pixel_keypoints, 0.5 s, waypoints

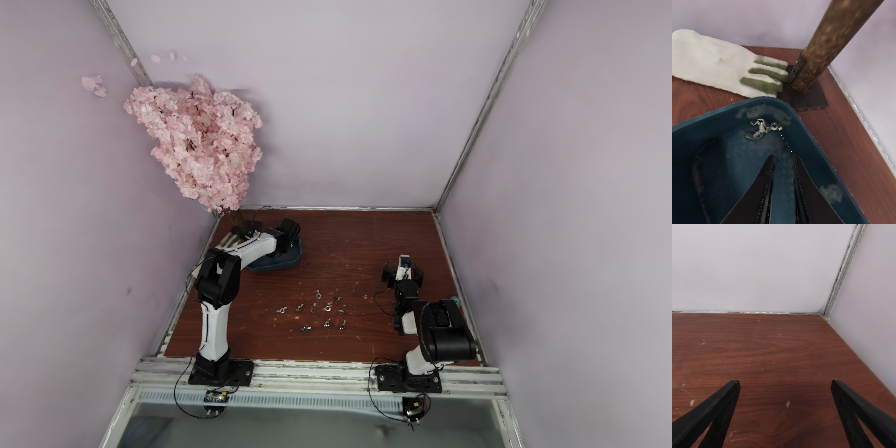R 255 164 921, 16 -60 78, 99 6 -16, 93. L -313 86 1020, -63 3 78, 36 -88 32, 19. Camera 930, -1 -63 -77

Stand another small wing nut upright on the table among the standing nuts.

R566600500551560499577564501 L439532524429525517426533522
